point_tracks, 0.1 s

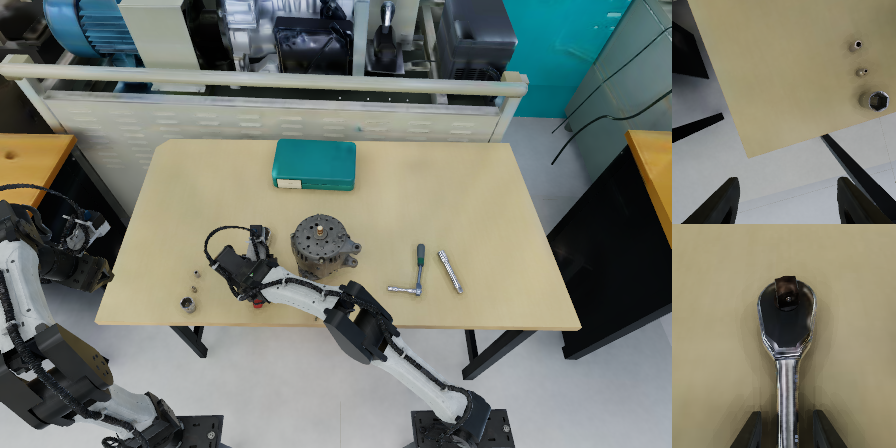R -199 95 1057, -5 -23 97, 100 0 5, 32. L -503 101 830, 10 26 96, 95 27 -17, 60. Camera 948, 1 -56 -83
0: (254.5, 275.9, 0.941)
1: (251.6, 259.8, 1.056)
2: (271.1, 259.7, 1.058)
10: (50.6, 262.8, 0.715)
11: (112.1, 278.0, 0.823)
12: (80.0, 266.8, 0.837)

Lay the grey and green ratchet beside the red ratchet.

0: (250.3, 273.7, 0.911)
1: (247.0, 255.7, 1.025)
2: (267.4, 255.4, 1.028)
10: (50.6, 262.8, 0.715)
11: (112.2, 278.0, 0.823)
12: (80.1, 266.7, 0.837)
